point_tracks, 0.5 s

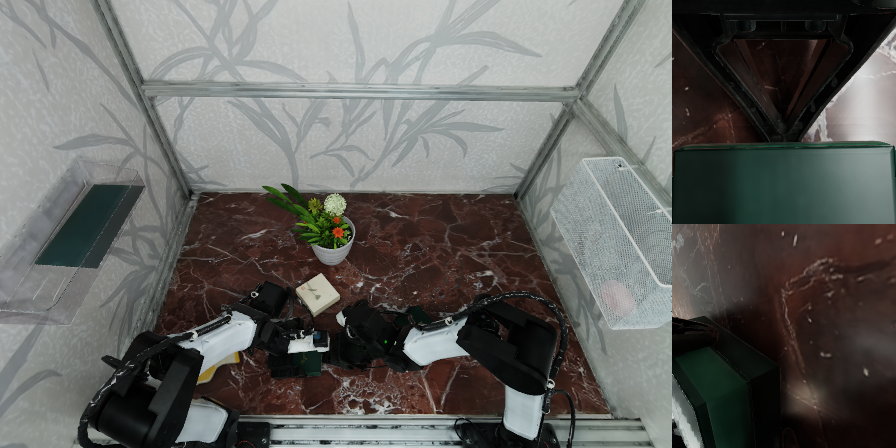R -26 331 859, -76 39 52, 64 52 56, 0. L -79 320 848, 51 56 65, -3 77 -64, 84. Camera 885, 1 -63 -77
0: (364.8, 348.5, 0.797)
1: (322.7, 357.3, 0.853)
2: (328.1, 359.7, 0.865)
10: (272.3, 338.9, 0.770)
11: (301.5, 378.5, 0.815)
12: (305.3, 335.1, 0.881)

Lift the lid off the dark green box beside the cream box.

0: (361.8, 348.4, 0.797)
1: (319.9, 357.1, 0.854)
2: (325.3, 359.5, 0.865)
10: (271.5, 337.8, 0.765)
11: (301.0, 377.4, 0.810)
12: (304.8, 334.4, 0.876)
